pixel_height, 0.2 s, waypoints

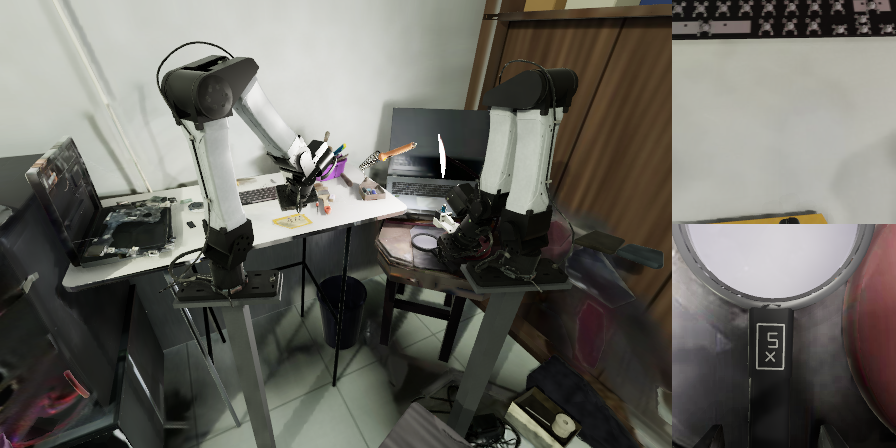R 325 560 734, -13 92 38, 95 0 32, 47. L -125 429 808, -27 74 62, 92 1 40, 0. Camera 589, 0 52 85, 100 0 0

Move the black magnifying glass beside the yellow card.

R447258027501500501499 L291205155503500502501
